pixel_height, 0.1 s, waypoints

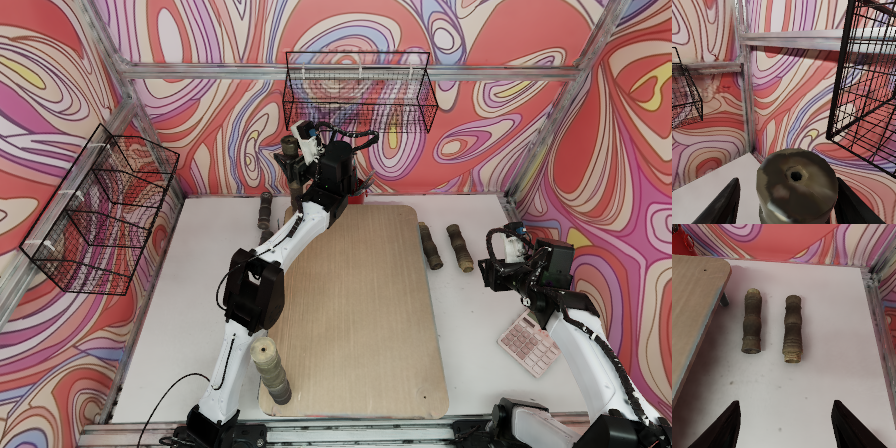R 383 703 455, -8 63 77, 99 0 11, 65. L -115 551 683, -76 -1 64, 64 -5 76, 63. Camera 894, 0 78 63, 100 -1 0

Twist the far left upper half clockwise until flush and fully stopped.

R495263191500500500501 L292154326497501502490
